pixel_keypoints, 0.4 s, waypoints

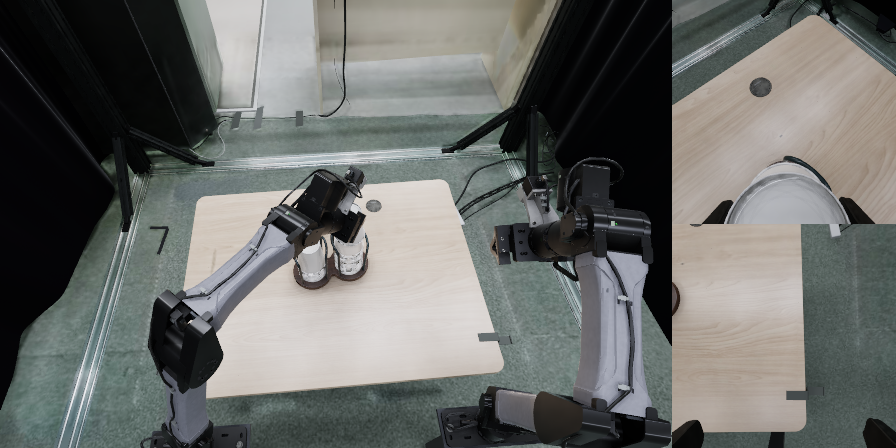R 348 41 736, -3 14 99, 100 -4 4, 92. L 32 -20 883, 44 -10 89, 81 47 -34, 60. Camera 954, -2 -56 -83

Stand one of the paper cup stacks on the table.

R716519504656526506703525503 L487473428525481440498458439
